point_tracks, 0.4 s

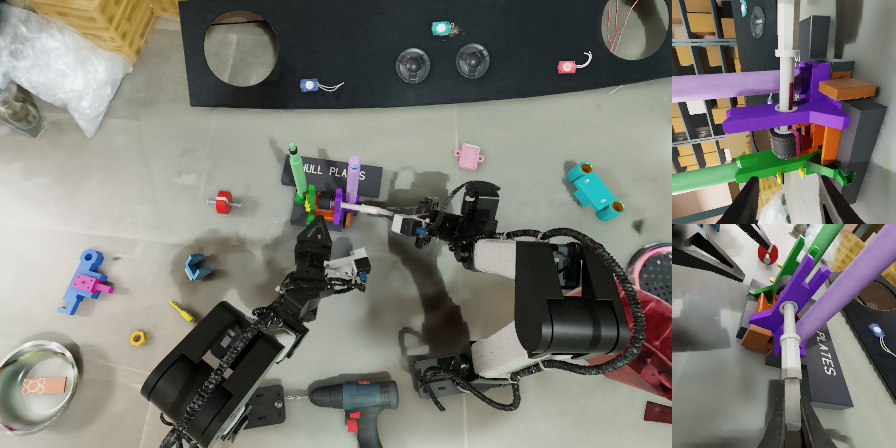R 117 -23 807, -87 -24 43, 16 -96 -22, 10. L -33 5 780, 16 -83 54, -5 54 84, 43. Camera 829, 0 -31 -95
0: (447.2, 227.1, 0.756)
1: (389.7, 220.1, 0.810)
2: (392.4, 206.3, 0.804)
10: (308.2, 279.5, 0.715)
11: (319.6, 234.5, 0.806)
12: (320.1, 218.3, 0.753)

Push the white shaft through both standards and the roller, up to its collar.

0: (431.6, 223.4, 0.752)
1: (375.2, 214.0, 0.805)
2: (376.8, 204.9, 0.799)
10: (308.2, 279.9, 0.714)
11: (319.5, 234.8, 0.805)
12: (319.8, 218.5, 0.753)
